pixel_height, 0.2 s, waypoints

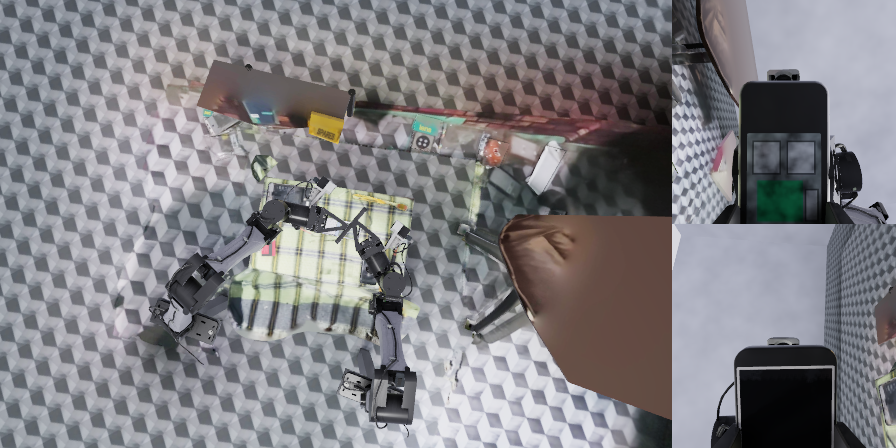R 55 1115 59, -48 0 88, 6 100 3, 47. L 17 1117 58, 97 -4 -23, -6 -100 -5, 47. Camera 1331, 0 100 5, 100 0 0

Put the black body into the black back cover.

R357225216500500500495 L343225214500500500498
